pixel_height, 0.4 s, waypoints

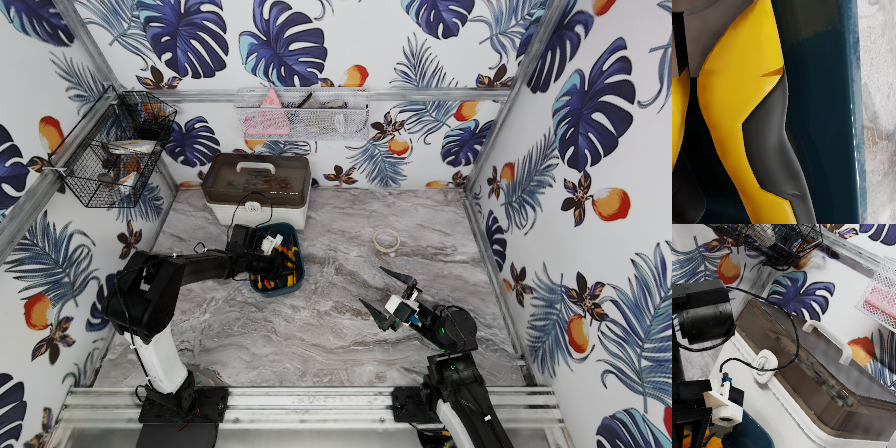R 85 624 314, -81 -15 57, 55 -50 66, 80. L -126 825 472, 80 57 18, 58 -82 0, 27. Camera 882, 0 79 62, 100 0 0

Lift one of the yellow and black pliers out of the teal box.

R374286259500500500499 L295268054502498501499
